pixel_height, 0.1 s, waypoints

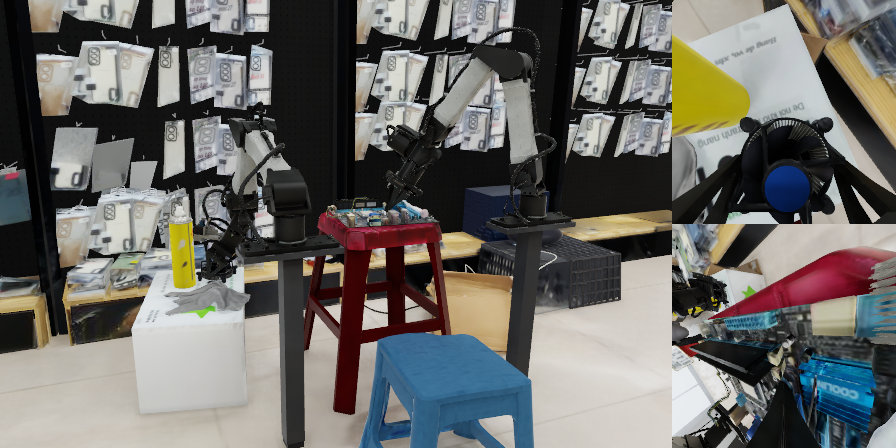R 145 319 1445, -52 85 -2, 85 52 3, 0. L -346 515 1502, -49 86 12, 22 -1 98, 93. Camera 784, 0 25 97, 100 -1 0

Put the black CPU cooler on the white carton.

R395216443498501492500 L217249324500501499501
